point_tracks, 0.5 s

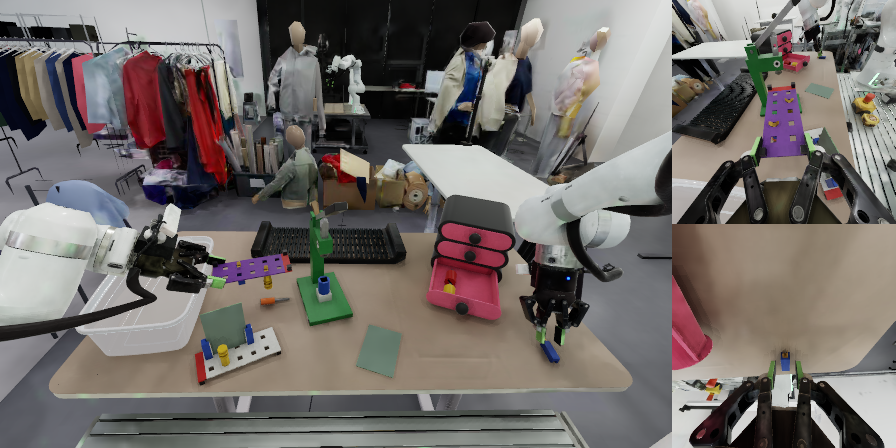R 487 259 689, -5 100 8, 99 6 -8, 32. L -250 107 664, 84 28 47, 30 48 -82, 71. Camera 589, 2 -86 -50
0: (555.4, 286.0, 0.679)
1: (537.7, 336.6, 0.691)
2: (561.8, 338.6, 0.686)
10: (161.5, 260.4, 0.608)
11: (221.9, 285.9, 0.627)
12: (222.2, 260.5, 0.701)

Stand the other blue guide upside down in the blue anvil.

0: (554.9, 292.2, 0.680)
1: (536.9, 342.6, 0.691)
2: (560.8, 344.8, 0.687)
10: (161.6, 260.4, 0.608)
11: (222.0, 279.8, 0.644)
12: (222.2, 265.6, 0.685)
